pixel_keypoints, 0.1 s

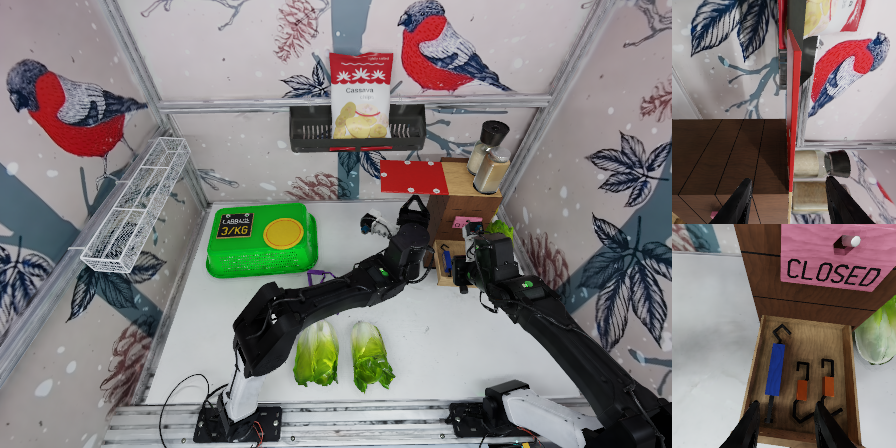R 330 100 812, 1 -13 99, 100 -5 -2, 40. L 190 -40 763, 25 -73 63, -1 -65 -76, 51. Camera 884, -1 -66 -75

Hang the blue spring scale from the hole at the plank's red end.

R646574503609564500635560506 L572533500580458496574491503
